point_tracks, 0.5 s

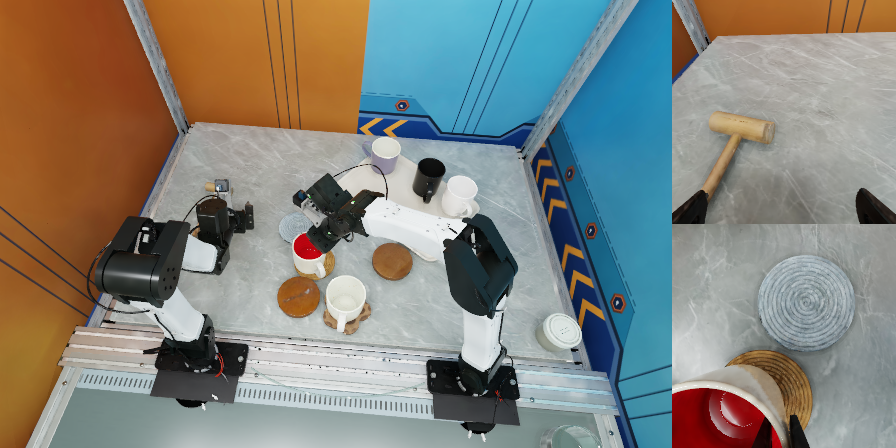R -46 34 915, -39 25 89, 64 -62 46, 11. L -288 -51 991, -8 -54 84, 99 1 11, 93. Camera 867, 3 -56 -83
0: (336.5, 225.7, 0.809)
1: (313.6, 241.5, 0.908)
2: (321.7, 233.7, 0.922)
10: (221.9, 229.9, 0.891)
11: (251.0, 205.8, 0.997)
12: (208.2, 205.0, 0.985)

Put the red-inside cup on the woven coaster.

0: (338.3, 228.0, 0.815)
1: (318.3, 241.5, 0.919)
2: (323.7, 236.5, 0.928)
10: (221.8, 229.8, 0.890)
11: (250.9, 205.7, 0.997)
12: (208.2, 204.9, 0.985)
